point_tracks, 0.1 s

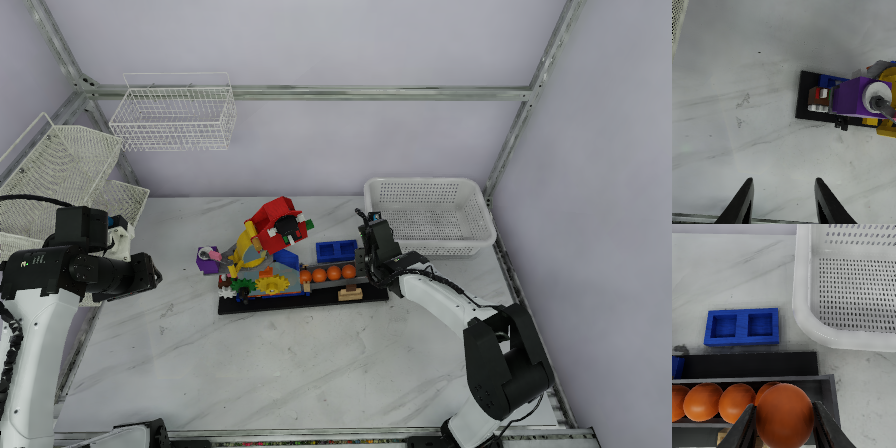R 88 84 925, -8 -4 100, 99 -6 8, 39. L -374 111 717, 4 22 98, 96 -28 2, 42. Camera 891, 1 -65 -76
0: (380.3, 264.0, 0.806)
1: (359.2, 257.6, 0.923)
2: (382.0, 256.0, 0.928)
10: (106.5, 275.6, 0.600)
11: (161.6, 276.0, 0.718)
12: (131.3, 284.8, 0.716)

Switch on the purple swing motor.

0: (380.3, 264.0, 0.806)
1: (359.9, 257.5, 0.923)
2: (381.5, 256.1, 0.927)
10: (108.8, 269.0, 0.605)
11: (167.4, 269.0, 0.721)
12: (136.3, 286.7, 0.719)
